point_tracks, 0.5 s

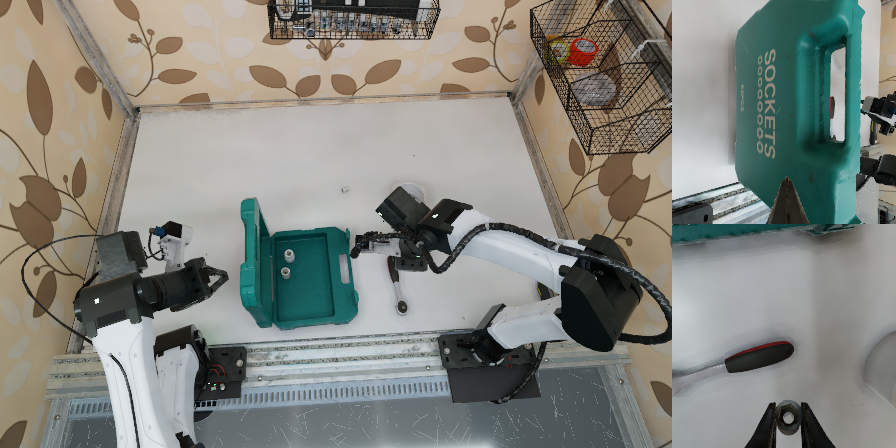R 145 64 918, -10 24 97, 5 -97 24, 16. L -212 98 766, 55 -9 83, 75 -39 -54, 0. Camera 917, 0 -49 -87
0: (416.7, 242.3, 0.802)
1: (401.1, 260.8, 0.913)
2: (401.3, 244.9, 0.922)
10: (164.1, 291.1, 0.666)
11: (225.3, 274.9, 0.760)
12: (218.9, 278.3, 0.771)

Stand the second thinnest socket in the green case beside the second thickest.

0: (378.8, 253.1, 0.785)
1: (343.1, 262.9, 0.882)
2: (344.8, 248.6, 0.888)
10: (164.1, 291.1, 0.666)
11: (225.3, 274.9, 0.760)
12: (218.9, 278.4, 0.771)
